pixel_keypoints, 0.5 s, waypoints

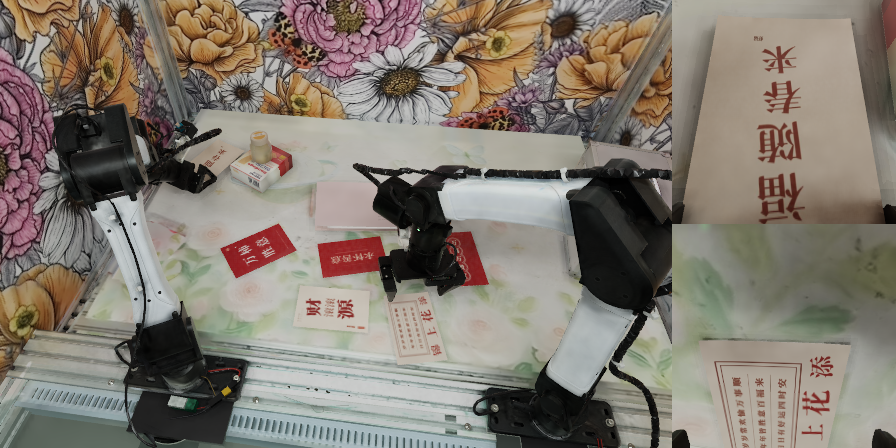R 148 127 774, 0 73 69, 99 -8 9, 95. L -344 -129 1035, 37 -6 93, 87 38 -32, 89. Camera 723, 0 -66 -76

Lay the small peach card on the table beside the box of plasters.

R586537511545604514607596513 L326420502378435503347415501
